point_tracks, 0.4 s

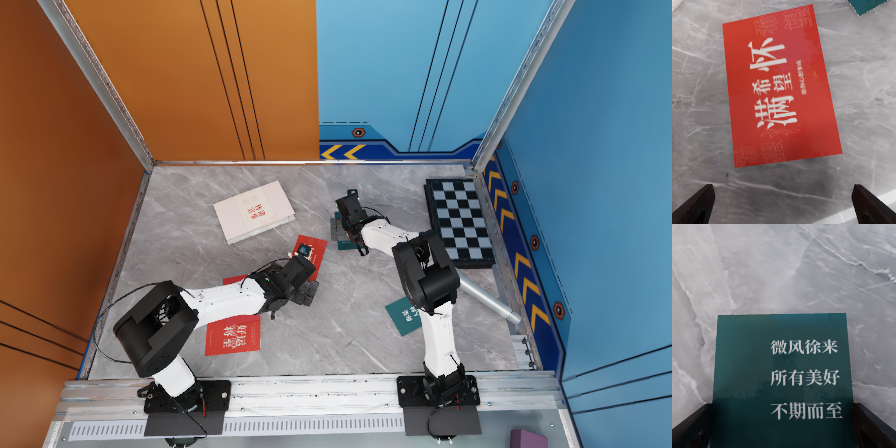R 48 11 1148, -7 -4 100, 100 -5 7, 90. L -113 159 1025, 11 -2 99, 91 40 -10, 94. Camera 991, 2 -53 -85
0: (355.9, 229.5, 1.028)
1: (333.7, 228.4, 1.144)
2: (368.3, 226.5, 1.152)
10: (285.1, 288.8, 0.906)
11: (314.3, 288.8, 1.020)
12: (277.8, 272.1, 1.031)

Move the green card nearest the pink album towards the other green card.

0: (356.5, 223.6, 1.001)
1: (334.6, 223.0, 1.117)
2: (368.3, 221.2, 1.124)
10: (285.2, 288.9, 0.906)
11: (314.3, 288.8, 1.020)
12: (277.8, 272.1, 1.031)
